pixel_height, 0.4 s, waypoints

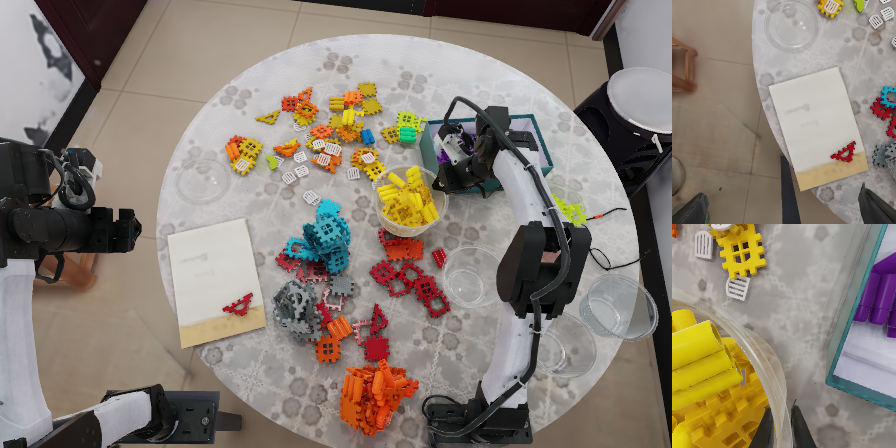R 255 819 509, -37 90 24, 89 26 37, 9. L -354 613 292, 2 89 45, 100 -2 -1, 92. Camera 927, 2 90 44, 100 -2 0

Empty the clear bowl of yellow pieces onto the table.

R433180118503496504491 L106229314500500500500
